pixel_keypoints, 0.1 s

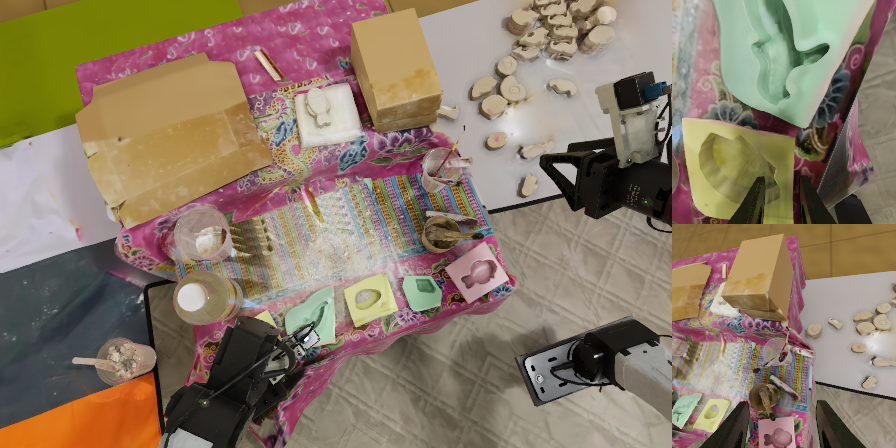R 281 -83 611, -48 -40 78, 87 -34 36, 48. L -113 220 787, 12 1 99, 59 81 -8, 26. Camera 843, 0 -25 -97

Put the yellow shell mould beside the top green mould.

R820451500705413499745388501 L402742448436725456417684456
